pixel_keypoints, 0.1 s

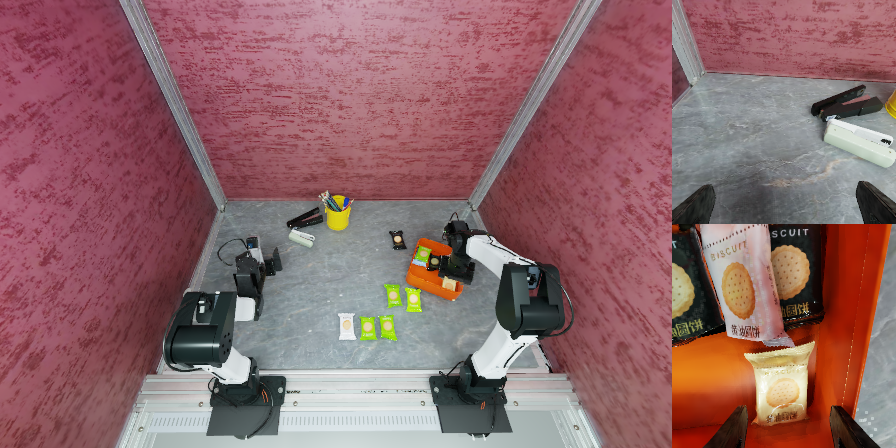R 403 191 936, 18 59 78, 90 21 -37, 53. L -252 95 932, -6 -55 83, 100 -8 2, 92. Camera 893, 1 -64 -77

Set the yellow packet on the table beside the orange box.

R620560516602579518627590512 L421579500444539500409543500
